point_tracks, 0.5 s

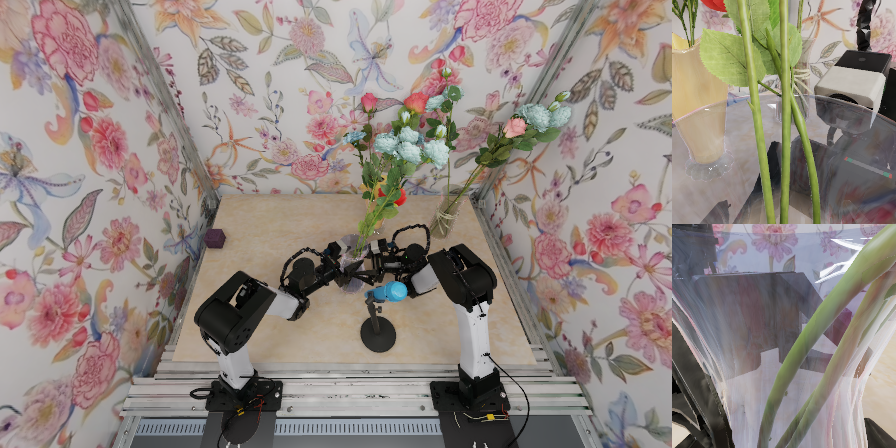R 57 124 881, -100 -3 -5, 0 -76 65, 74. L 53 97 854, 81 -44 37, 58 62 -53, 60. Camera 881, 0 -64 -77
0: (391.7, 264.3, 0.887)
1: (354.8, 276.5, 0.850)
2: (353.4, 251.0, 0.912)
10: (320.7, 276.0, 0.809)
11: (361.7, 265.0, 0.833)
12: (345.6, 247.1, 0.875)

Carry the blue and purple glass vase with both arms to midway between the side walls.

0: (391.8, 264.4, 0.889)
1: (355.2, 279.8, 0.847)
2: (353.2, 249.2, 0.921)
10: (320.5, 276.4, 0.811)
11: (364.9, 269.4, 0.826)
12: (342.2, 244.5, 0.887)
